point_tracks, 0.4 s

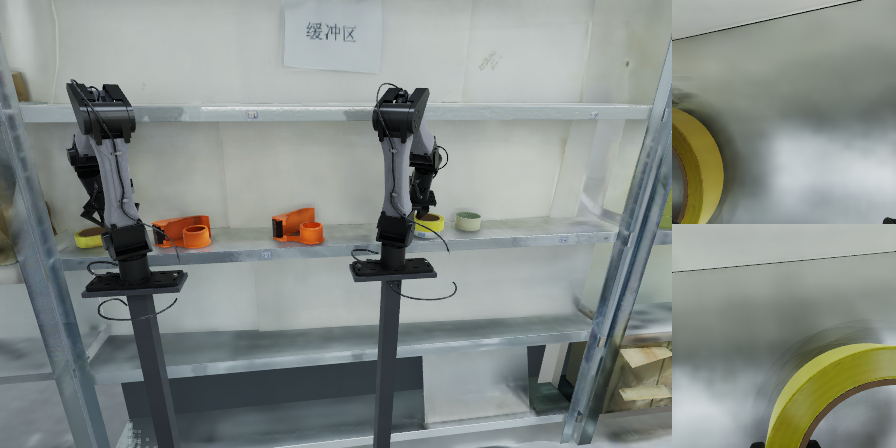R 252 -20 1204, -1 71 70, 100 1 1, 19. L -642 0 1103, -3 70 72, 100 9 -5, 90. Camera 435, 0 -94 -33
0: (420.4, 188.7, 1.120)
1: (408.1, 217.6, 1.204)
2: (420.0, 217.7, 1.204)
10: (101.4, 193.3, 1.017)
11: (136.7, 225.6, 1.100)
12: (100.5, 222.4, 1.105)

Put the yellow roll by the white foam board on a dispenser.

0: (420.4, 188.6, 1.120)
1: (411.0, 217.6, 1.204)
2: (417.2, 217.7, 1.204)
10: (96.7, 194.3, 1.028)
11: (128.8, 228.8, 1.107)
12: (94.1, 221.9, 1.116)
